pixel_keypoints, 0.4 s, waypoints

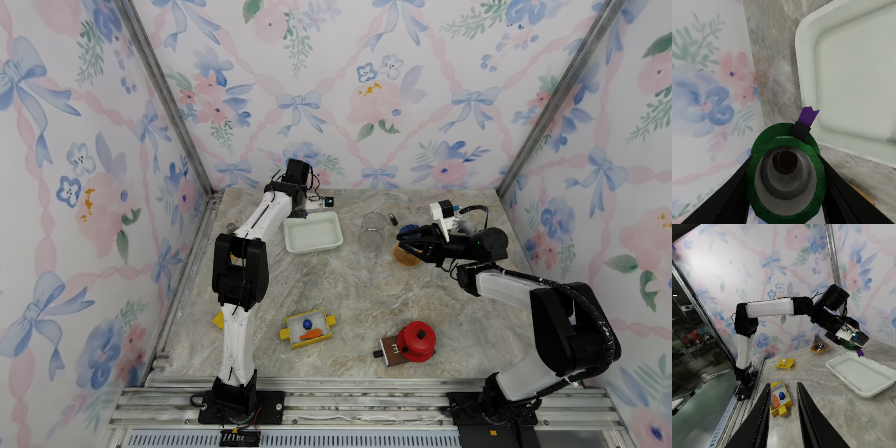R 162 41 733, -99 -11 -5, 1 -51 86, 28. L -128 -69 1002, -6 1 100, -2 100 -2, 58. Camera 879, 1 -63 -78

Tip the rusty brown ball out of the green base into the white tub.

R615533500569533504565518496 L473474491462478486465460482
